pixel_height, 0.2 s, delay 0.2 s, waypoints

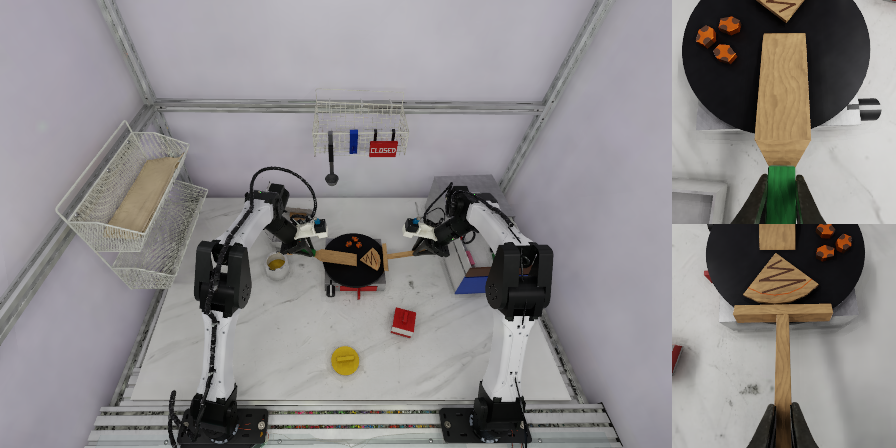R 249 781 559, -58 81 2, 4 0 100, 11. L -70 792 566, 59 81 -4, -4 -2 -100, 17. Camera 890, 1 76 65, 100 -1 0

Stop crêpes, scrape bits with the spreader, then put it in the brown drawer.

R415254099500500499489 L310251096502499500483
